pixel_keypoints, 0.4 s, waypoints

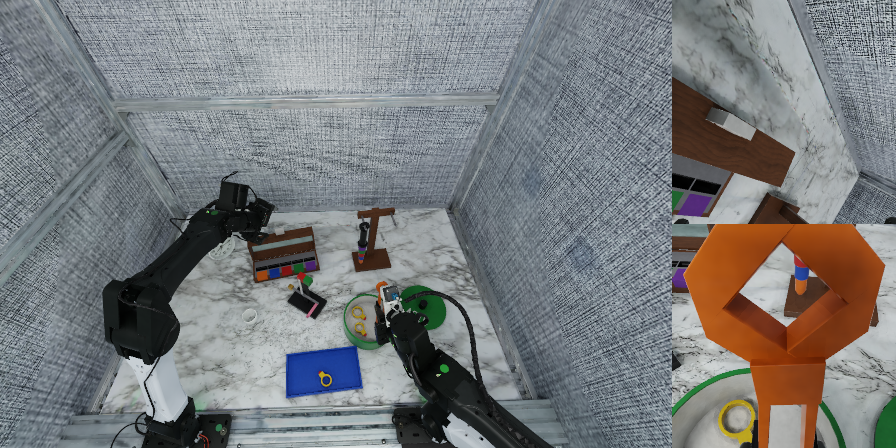R 125 228 739, -25 -32 91, 96 -22 18, 26. L -208 -7 861, 35 0 94, 37 -92 -14, 86. Camera 846, -1 -66 -76

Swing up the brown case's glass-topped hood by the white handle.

R567679520540638522553632519 L410496500441472499429521501
